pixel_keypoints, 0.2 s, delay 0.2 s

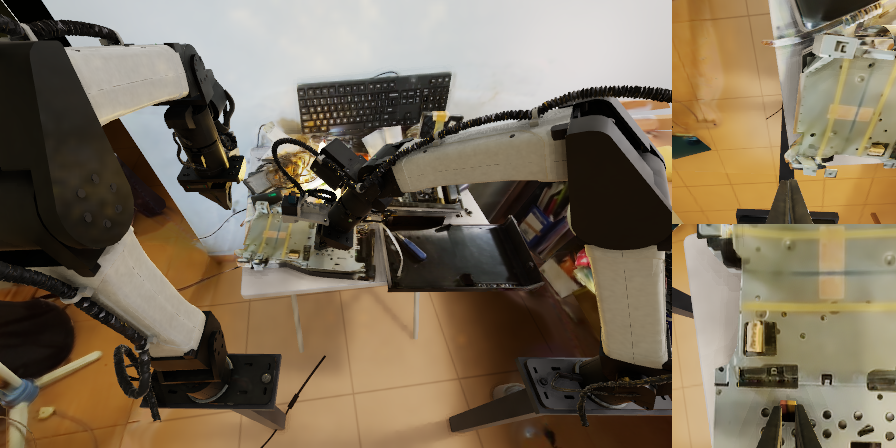R -36 43 586, -49 55 68, 6 -75 66, 9. L -214 -41 538, 1 66 75, 100 -3 2, 1. Camera 525, 0 -65 -76

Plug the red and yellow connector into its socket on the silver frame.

R520462466490521476490510466 L382401523406476518398476520
